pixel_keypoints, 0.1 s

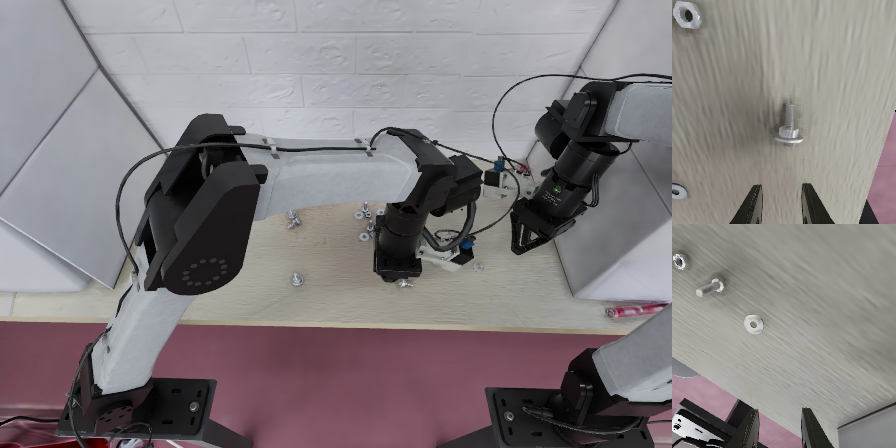R 313 35 585, -13 72 68, 82 -30 49, 28. L 91 80 596, -2 60 80, -5 80 -60, 26. Camera 569, -1 -60 -80

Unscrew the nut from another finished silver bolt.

R726447506677540502693526503 L566513503555594500555555505
